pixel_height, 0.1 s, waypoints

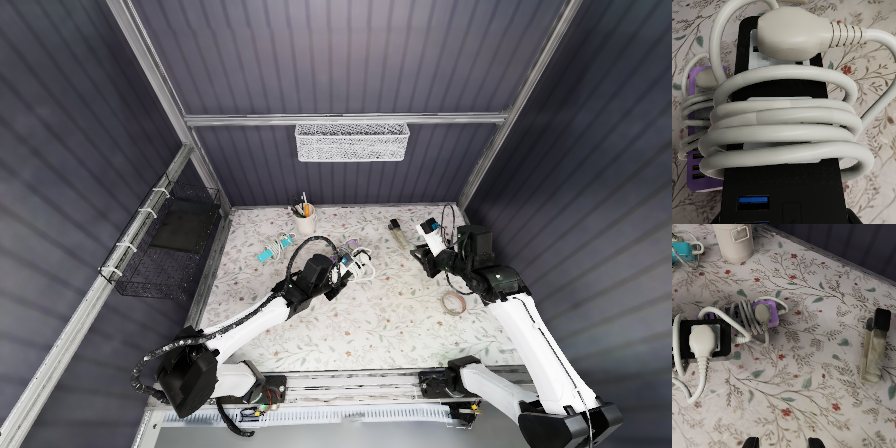R 234 617 394, -47 58 66, 81 -1 58, 23. L 9 744 380, 53 64 56, 61 18 -77, 49. Camera 912, 0 78 63, 100 1 0

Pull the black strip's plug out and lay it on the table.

R394255294499508501499 L330263236524503506458
